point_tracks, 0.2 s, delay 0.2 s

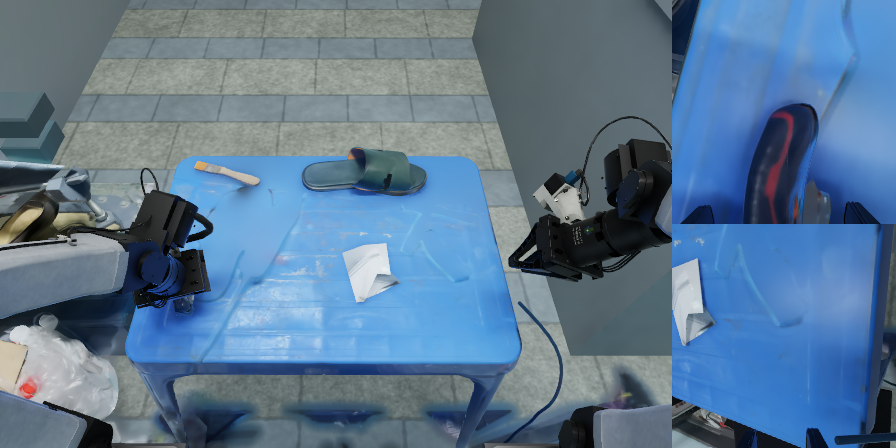R 276 58 669, -47 33 82, 88 29 38, 25. L -264 98 761, -12 22 97, 96 -22 17, 65. Camera 692, 0 -59 -81
0: (598.9, 238.7, 0.571)
1: (511.2, 259.3, 0.661)
2: (533.1, 267.3, 0.678)
10: (161.1, 274.0, 0.645)
11: (204.3, 276.3, 0.768)
12: (153.1, 288.5, 0.754)

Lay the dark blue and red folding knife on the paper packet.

0: (602.0, 237.5, 0.566)
1: (513.9, 258.0, 0.657)
2: (536.6, 265.2, 0.675)
10: (161.0, 274.0, 0.645)
11: (204.4, 276.3, 0.768)
12: (153.0, 288.5, 0.754)
